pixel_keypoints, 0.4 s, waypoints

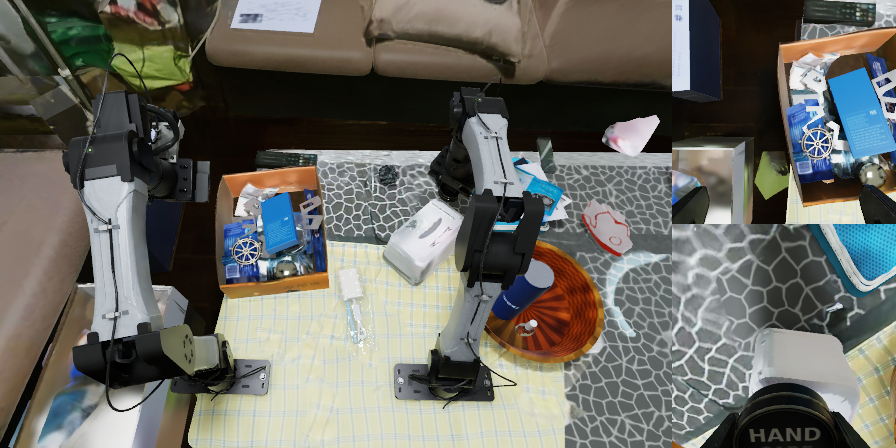R 259 -78 916, 6 46 89, 77 54 -34, 54. L -278 -68 737, 1 5 100, 100 1 -1, 92. Camera 899, -1 -52 -86

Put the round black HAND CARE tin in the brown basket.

R713423439684455448700488442
